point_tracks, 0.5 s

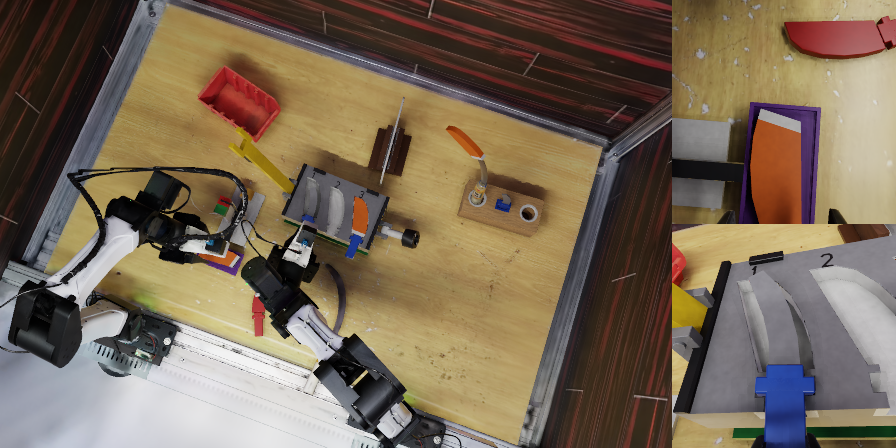R -73 24 1413, 21 -73 64, 91 38 13, 18. L -273 55 1396, 51 34 79, -28 93 -22, 42. Camera 1469, 0 -21 -98
0: (287.2, 279.5, 1.336)
1: (293.7, 231.7, 1.411)
2: (310.1, 238.5, 1.416)
10: (165.6, 231.3, 1.301)
11: (201.3, 264.3, 1.389)
12: (211.0, 236.4, 1.403)

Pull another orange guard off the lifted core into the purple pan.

0: (288.0, 280.7, 1.334)
1: (298.4, 234.6, 1.411)
2: (307.1, 238.2, 1.413)
10: (163.8, 230.5, 1.296)
11: (198.6, 262.2, 1.388)
12: (207.8, 233.4, 1.401)
